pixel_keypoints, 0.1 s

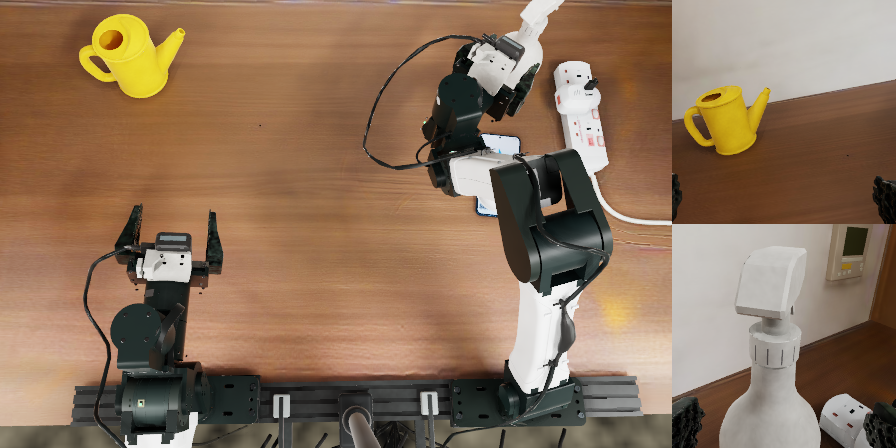R 278 -265 886, 66 -71 25, 76 61 -25, 72. L -222 -8 770, 1 -94 35, 97 8 21, 88. Camera 929, 0 -30 -95

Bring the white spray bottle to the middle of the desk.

R623322512650228506692277510
